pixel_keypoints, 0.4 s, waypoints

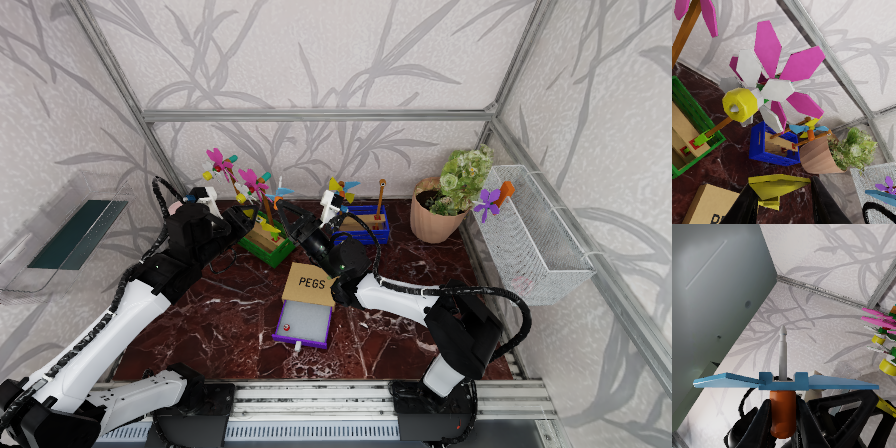R -119 -39 626, -68 -73 -5, -23 14 96, 17. L -214 -27 708, 34 -49 80, 67 -46 -58, 34. Camera 878, 0 -65 -76

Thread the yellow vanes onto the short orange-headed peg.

R483533500446472513445475487 L374494451410435422408441403
